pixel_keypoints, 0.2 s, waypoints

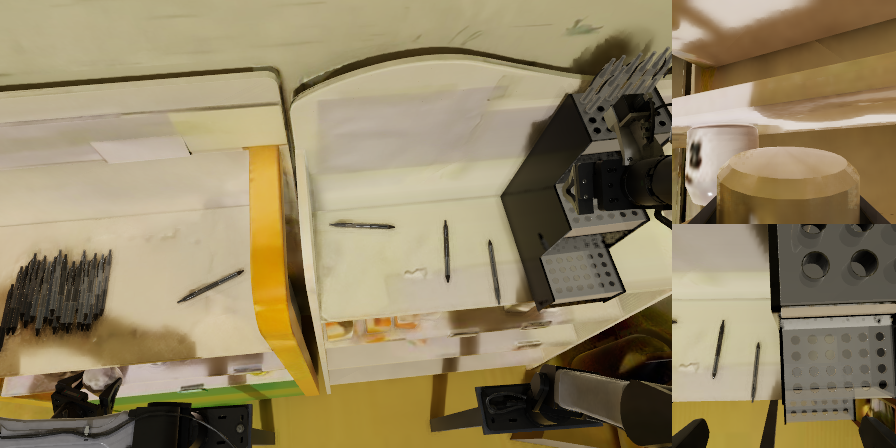R 387 -55 661, -2 -3 100, 100 -9 2, 92. L -518 345 1002, 20 -46 87, -96 -27 8, 69. Camera 876, -1 -44 -90

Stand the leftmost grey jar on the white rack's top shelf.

R823437500 L211811445249742457269758459
